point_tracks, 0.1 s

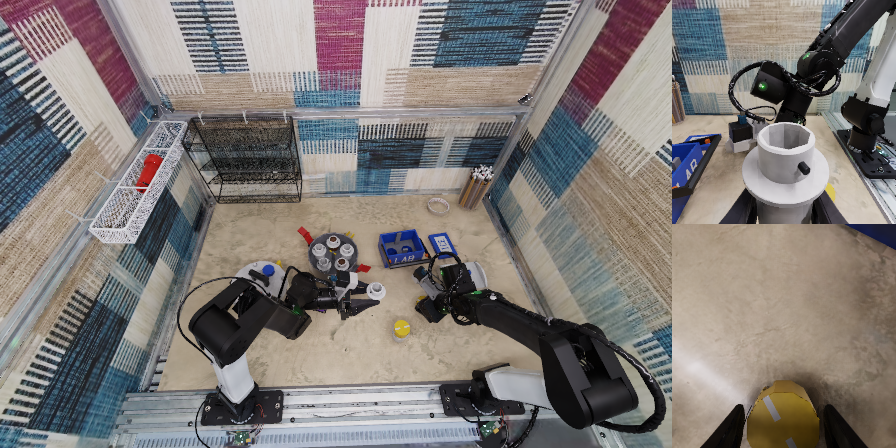R 275 245 905, -28 25 93, 80 -48 37, 55. L 98 186 761, 100 -7 -3, 3 78 -63, 36. Camera 882, -1 -63 -78
0: (449.5, 303.3, 0.793)
1: (416.3, 310.4, 0.891)
2: (432.9, 296.3, 0.918)
10: (327.7, 298.2, 0.765)
11: (374.8, 305.8, 0.743)
12: (372.5, 285.8, 0.778)

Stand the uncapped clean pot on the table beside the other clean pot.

0: (450.6, 302.9, 0.786)
1: (416.4, 309.1, 0.884)
2: (433.6, 294.5, 0.912)
10: (327.7, 298.3, 0.765)
11: (374.5, 303.2, 0.748)
12: (372.7, 288.3, 0.774)
